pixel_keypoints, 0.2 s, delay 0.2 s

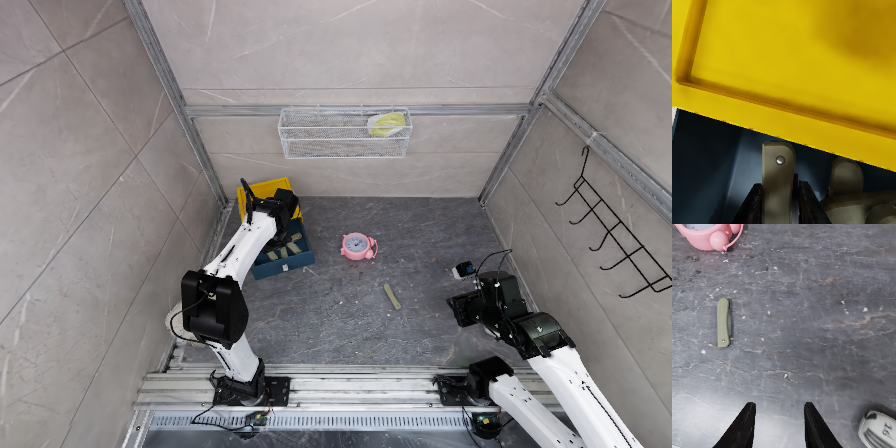R 329 210 746, -16 3 99, 97 -21 16, 33. L -214 67 848, -37 36 86, 82 -30 48, 23. Camera 875, -1 -65 -76

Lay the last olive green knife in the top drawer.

R671627453633610468651608457 L436507468436527472420535463
